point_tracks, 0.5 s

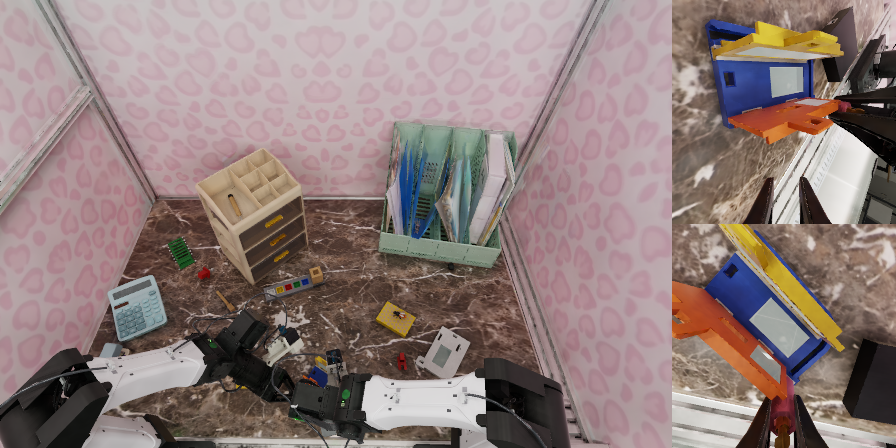R 15 393 784, -4 42 90, 98 -17 13, 19. L -94 366 798, 71 60 36, 53 -13 -84, 20. Camera 912, -1 -63 -77
0: (346.9, 412.4, 0.676)
1: (334.0, 412.6, 0.782)
2: (351.9, 408.3, 0.787)
10: (247.4, 368.5, 0.755)
11: (296.2, 397.0, 0.781)
12: (288.1, 392.3, 0.815)

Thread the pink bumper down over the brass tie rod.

0: (347.0, 413.3, 0.680)
1: (337.3, 412.5, 0.787)
2: (348.6, 409.8, 0.790)
10: (247.5, 368.5, 0.755)
11: (296.4, 397.0, 0.781)
12: (288.1, 392.3, 0.815)
